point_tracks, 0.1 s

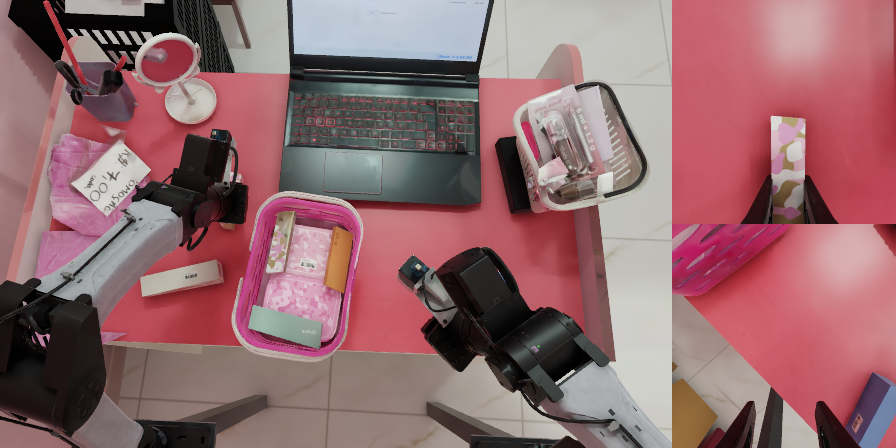R 152 137 707, -21 8 98, 70 -69 20, 43. L -190 -46 874, 7 -11 99, 99 11 -6, 21. Camera 844, -3 -28 -96
0: (481.8, 329.2, 0.590)
1: (426.3, 334.3, 0.700)
2: (454.8, 302.8, 0.713)
10: (208.2, 202.7, 0.755)
11: (241.8, 199.6, 0.873)
12: (219.3, 197.1, 0.876)

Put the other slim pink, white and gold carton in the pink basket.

0: (501.9, 323.2, 0.596)
1: (441.6, 319.5, 0.709)
2: (472.5, 290.5, 0.718)
10: (208.3, 202.7, 0.755)
11: (240.5, 199.6, 0.873)
12: (220.7, 197.3, 0.876)
